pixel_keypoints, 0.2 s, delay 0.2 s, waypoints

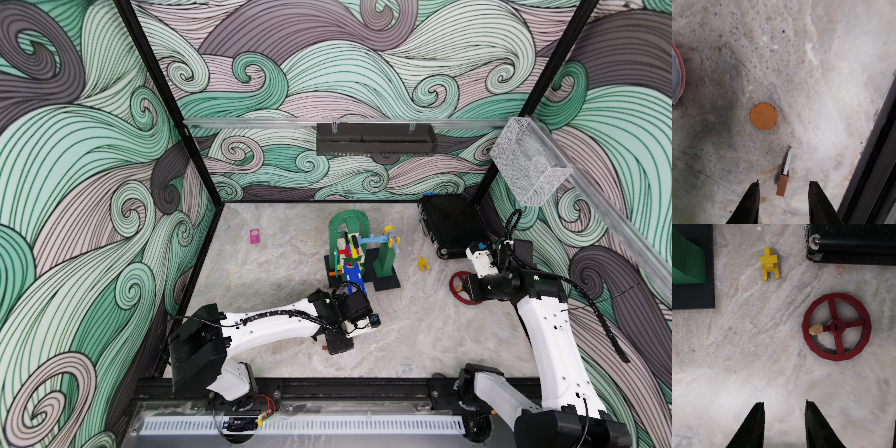R 375 173 767, -7 22 97, 99 -11 9, 29. L 16 324 780, 17 56 81, 23 78 -58, 34. Camera 887, 0 -64 -76

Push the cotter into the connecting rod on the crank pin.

R661592500623594499643591500 L501656517502695504501661514
